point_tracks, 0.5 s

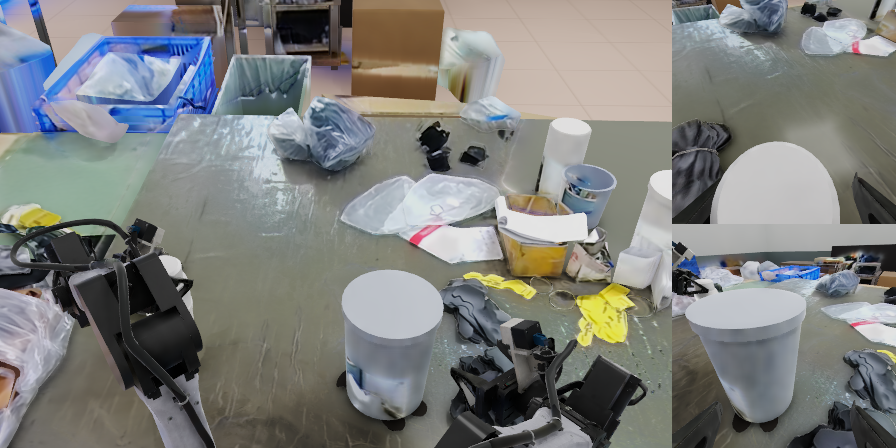R 215 203 874, -55 -37 75, 84 -32 45, 91. L -302 93 1058, 46 -13 88, 86 29 -41, 89. Camera 856, 0 -80 -59
0: (547.4, 410.1, 0.784)
1: (453.5, 377.2, 0.849)
2: (507.7, 345.6, 0.899)
10: (114.3, 291.2, 0.953)
11: (190.4, 286.0, 1.036)
12: (145.2, 266.3, 1.081)

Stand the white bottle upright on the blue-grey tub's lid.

0: (547.2, 410.2, 0.784)
1: (453.7, 377.1, 0.850)
2: (507.5, 345.8, 0.899)
10: (118.1, 290.2, 0.961)
11: (191.0, 284.3, 1.048)
12: (147.6, 267.7, 1.088)
